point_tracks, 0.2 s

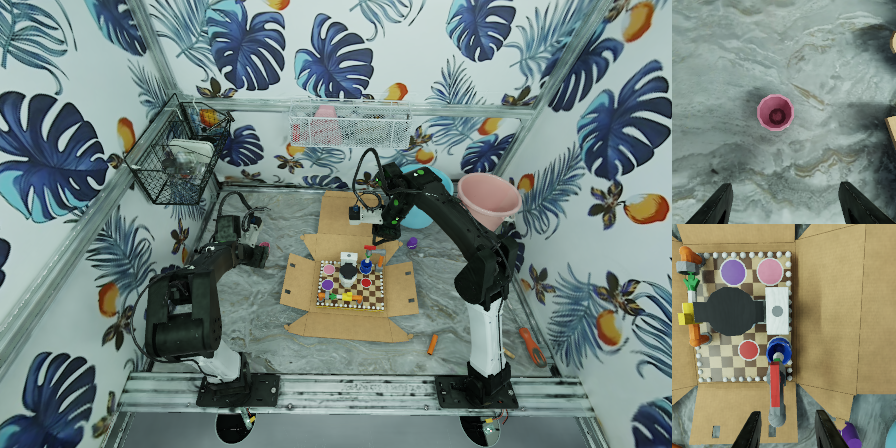R 119 38 837, -32 59 75, 7 -77 64, 37. L -260 94 911, 11 10 99, 96 24 -13, 70. Camera 854, 3 -64 -76
0: (395.1, 212.0, 0.748)
1: (376.2, 244.6, 0.819)
2: (375.9, 229.4, 0.855)
10: (239.1, 253.1, 0.792)
11: (268.7, 256.6, 0.905)
12: (243.1, 249.6, 0.917)

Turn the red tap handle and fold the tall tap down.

0: (394.4, 213.2, 0.751)
1: (375.6, 246.3, 0.819)
2: (375.1, 231.4, 0.856)
10: (238.8, 251.9, 0.806)
11: (269.2, 253.2, 0.918)
12: (243.8, 246.4, 0.932)
